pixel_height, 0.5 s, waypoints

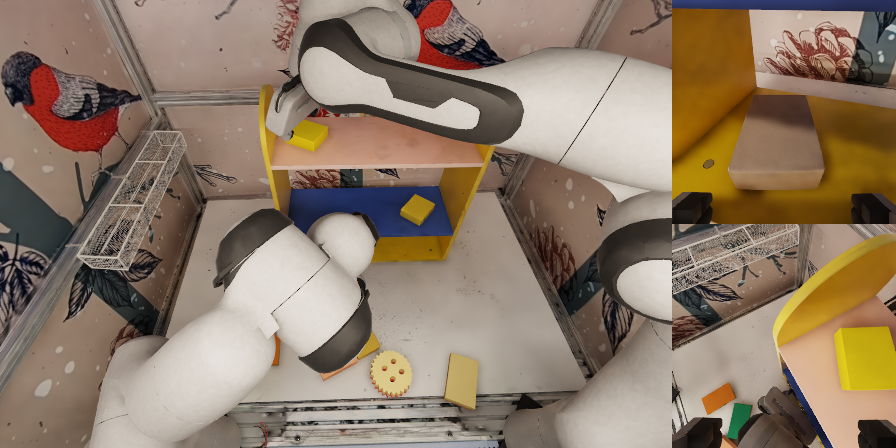R -71 352 552, -30 94 16, 49 0 87, 77. L -43 844 588, -25 58 77, 95 -1 31, 77. Camera 894, -1 77 64, 100 1 0

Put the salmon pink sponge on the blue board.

R301121543500500500501 L336286098486433492501
